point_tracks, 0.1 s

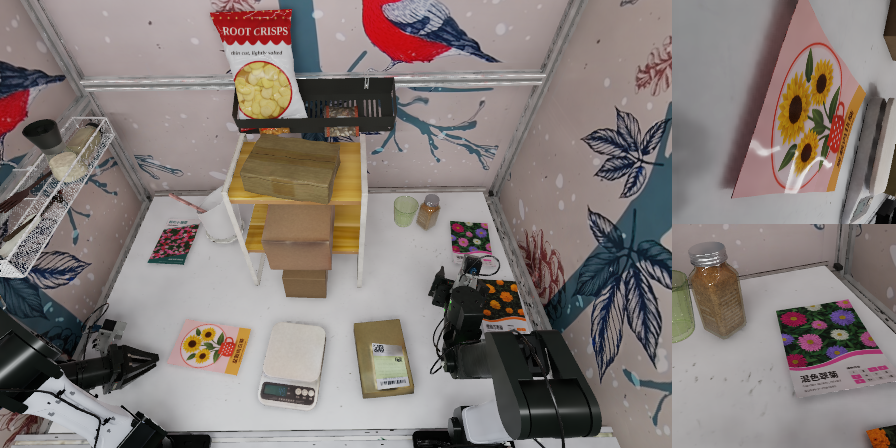R 293 121 879, 26 -57 78, 96 24 -15, 73. L -418 311 830, 72 5 69, 52 -69 -50, 23. Camera 876, -1 -65 -76
0: (457.9, 312.3, 0.786)
1: (438.6, 269.5, 0.886)
2: (477.8, 279.5, 0.872)
10: (88.1, 373.8, 0.747)
11: (153.7, 356.4, 0.819)
12: (148.6, 365.9, 0.841)

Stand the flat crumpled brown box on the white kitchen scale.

0: (448.8, 306.7, 0.762)
1: (426.9, 265.7, 0.861)
2: (458.3, 270.4, 0.857)
10: (91.0, 338.6, 0.729)
11: (157.8, 329.2, 0.799)
12: (153.0, 335.7, 0.819)
